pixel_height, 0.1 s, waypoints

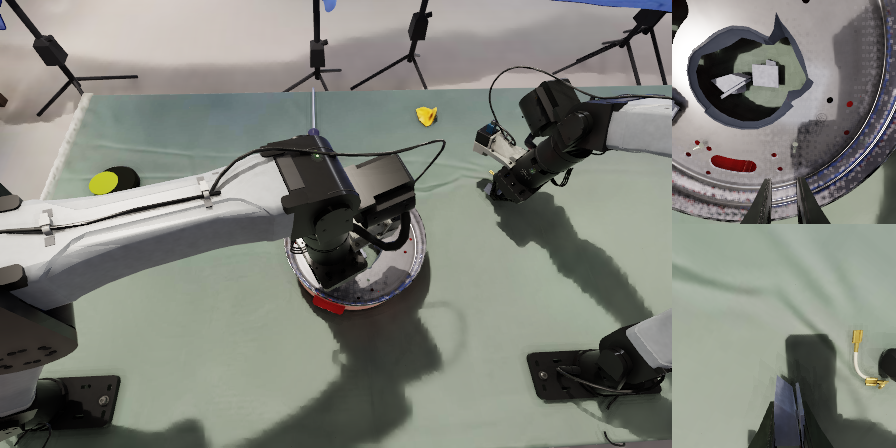R 343 562 357, -10 98 15, 80 -1 60, 16. L 10 497 179, 7 100 5, 49 1 -87, 19. Camera 589, 3 89 45, 100 -3 0

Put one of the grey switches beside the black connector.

R492193017500499502484 L334268090499502500501
